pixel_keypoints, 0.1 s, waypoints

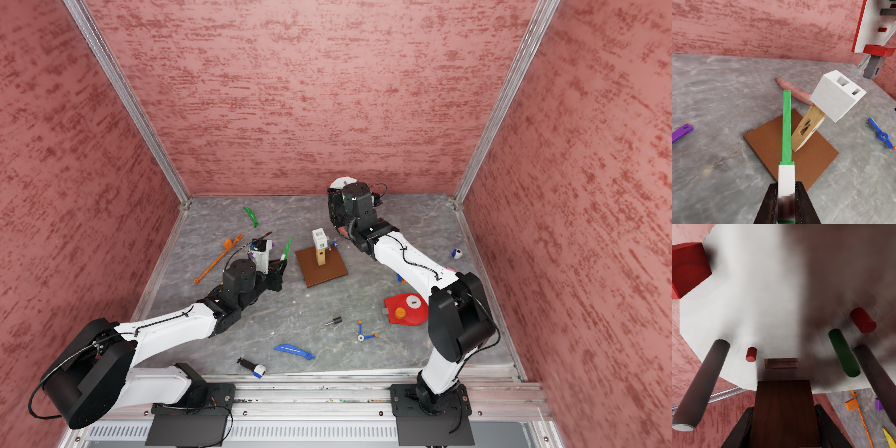R -14 -78 838, -43 -45 78, 6 85 52, 34. L -160 115 852, 45 -38 81, 89 10 -44, 9. Camera 889, 0 -64 -77

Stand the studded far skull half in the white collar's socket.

R510481438488440436488449419 L421596508451561507446560503
